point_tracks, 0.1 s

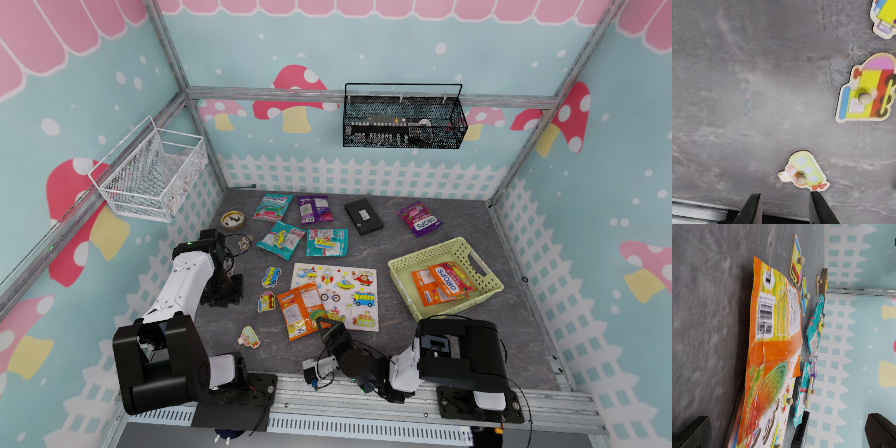R -34 298 769, -62 -36 69, -19 -79 -59, 92. L -291 219 766, -1 64 76, 98 -15 13, 28. Camera 833, 1 -64 -77
0: (352.5, 361.2, 0.686)
1: (328.2, 341.6, 0.802)
2: (319.4, 319.0, 0.736)
10: (217.7, 281.8, 0.674)
11: (240.4, 301.0, 0.769)
12: (222.5, 304.3, 0.763)

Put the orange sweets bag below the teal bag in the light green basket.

0: (348.4, 358.3, 0.689)
1: (324.1, 339.8, 0.804)
2: (314.6, 317.1, 0.737)
10: (217.7, 281.8, 0.674)
11: (240.5, 301.0, 0.770)
12: (222.7, 304.2, 0.763)
